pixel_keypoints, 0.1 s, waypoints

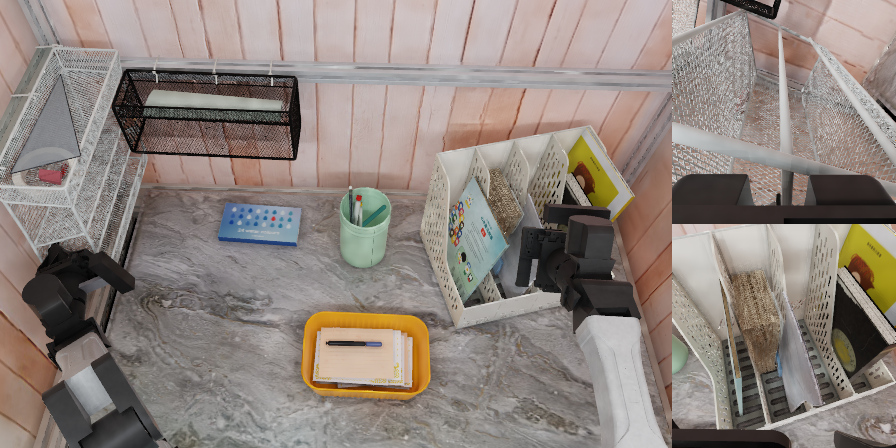R 361 84 1032, 6 -25 97, 100 6 -4, 74. L -519 51 1096, -19 -74 65, 35 57 75, 8. Camera 1134, 0 -57 -82

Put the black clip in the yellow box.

R728610500679569500733574500 L212647487226569486216559490
